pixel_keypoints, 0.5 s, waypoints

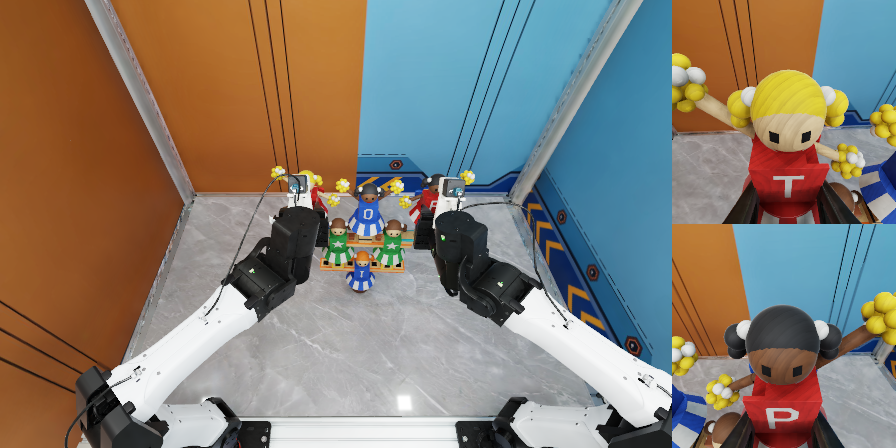R 201 -29 707, 2 -60 80, 100 3 -1, 40. L -60 -35 713, 6 -60 80, 100 3 -5, 40. Camera 883, 0 -64 -77

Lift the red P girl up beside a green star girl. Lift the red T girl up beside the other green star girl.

R606545531589488526598489527 L466538524477484525468484522
